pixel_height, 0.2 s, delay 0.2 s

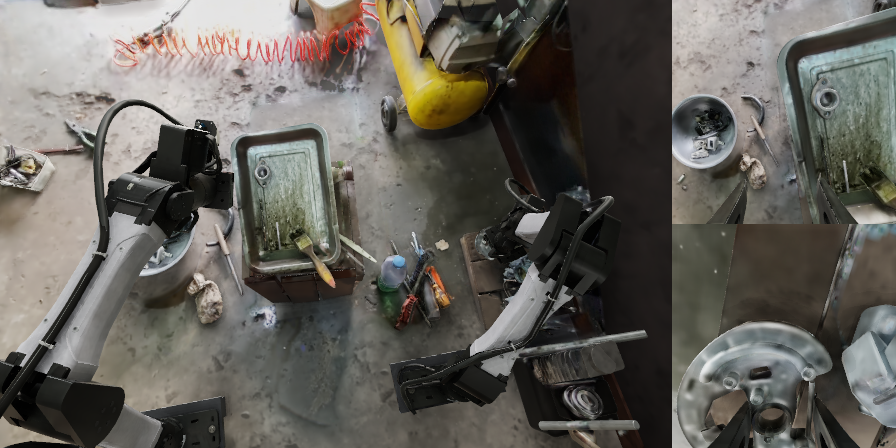R 461 1001 265, 22 97 8, 39 -2 -92, 42. L -233 646 298, -1 87 50, 99 6 -8, 50. Camera 1156, 0 95 32, 100 0 0

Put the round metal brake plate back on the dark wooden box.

R491252128499498505458 L244169478502504502499
